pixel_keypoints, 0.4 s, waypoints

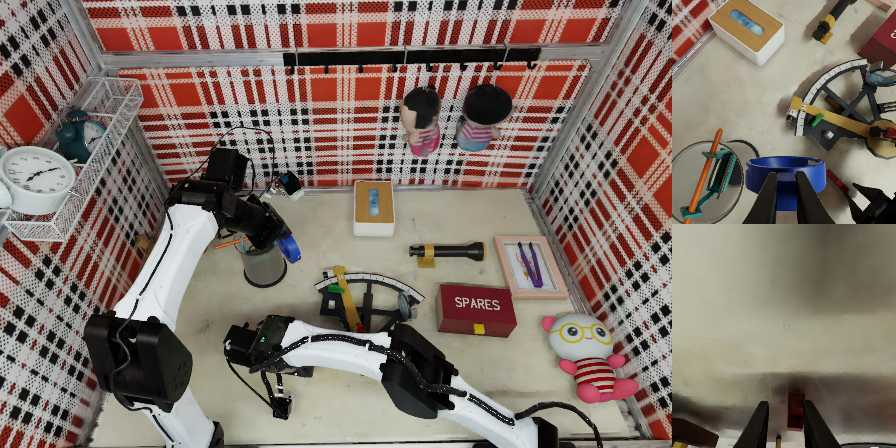R -81 303 887, 14 34 93, -98 -10 19, 26. L -109 15 817, 52 24 82, 58 61 -54, 12. Camera 898, -1 -64 -77

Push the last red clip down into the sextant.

R451696506473700507451694506 L407488499451514503446505496
